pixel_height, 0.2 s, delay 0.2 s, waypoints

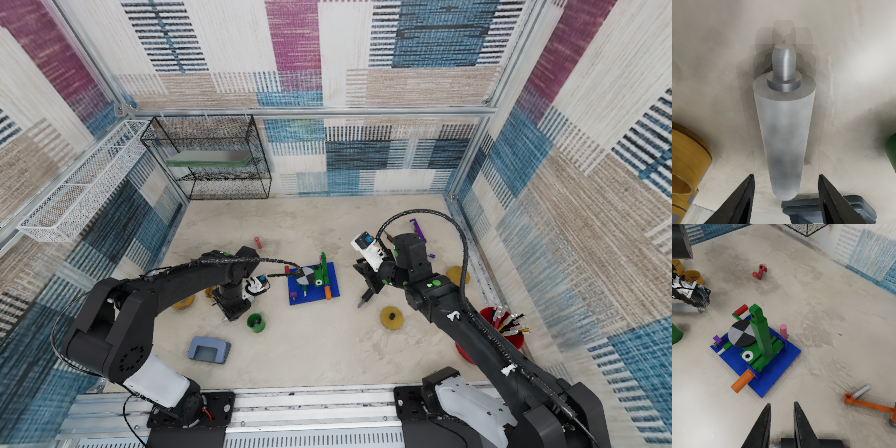R 55 610 345, -65 55 52, 63 1 77, 15. L -323 766 274, -27 96 -9, 70 13 -70, 46. Camera 794, -1 78 62, 100 1 0

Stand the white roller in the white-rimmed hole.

R358265185500500499501 L233311020500500499499
